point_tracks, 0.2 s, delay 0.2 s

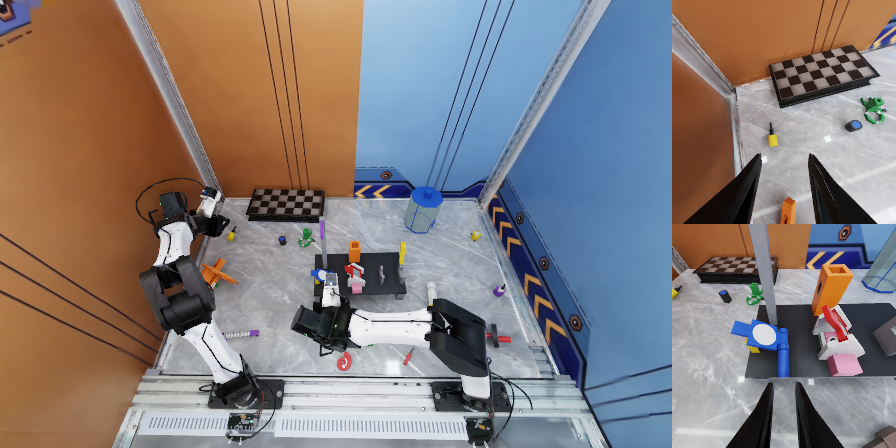R -13 219 849, -1 -31 95, 100 -2 0, 22. L -395 -13 955, 23 -14 96, 95 26 -19, 48. Camera 897, -1 -64 -77
0: (331.7, 321.3, 0.735)
1: (325.0, 296.1, 0.849)
2: (338.8, 295.9, 0.849)
10: (195.1, 225.3, 0.839)
11: (229.0, 222.9, 0.948)
12: (211.5, 217.6, 0.961)

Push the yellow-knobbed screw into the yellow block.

0: (331.7, 321.3, 0.735)
1: (325.2, 296.1, 0.849)
2: (338.6, 295.9, 0.849)
10: (205.7, 240.7, 0.931)
11: (232.1, 236.2, 1.046)
12: (214.9, 234.6, 1.052)
